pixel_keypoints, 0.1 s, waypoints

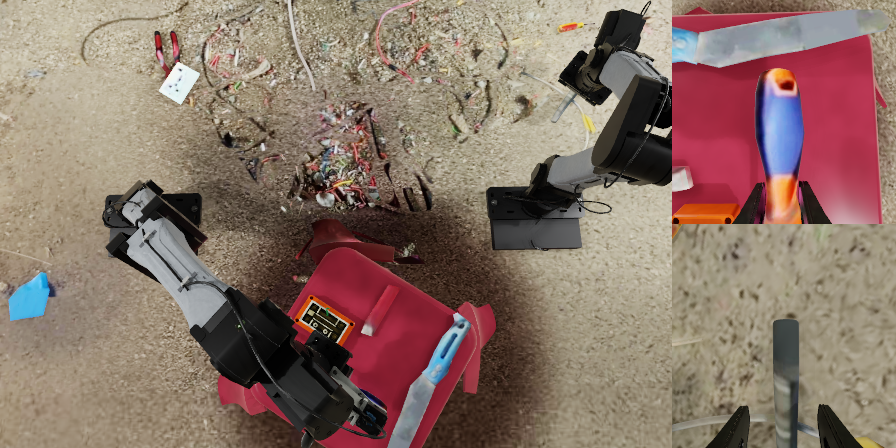R 533 -304 1064, 27 -13 96, 77 62 -13, 45. L 3 233 708, 41 44 80, -54 82 -17, 23. Camera 1019, 0 -21 -98

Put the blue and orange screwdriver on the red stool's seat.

R755280512729281512756309511 L471720524503752525510734519
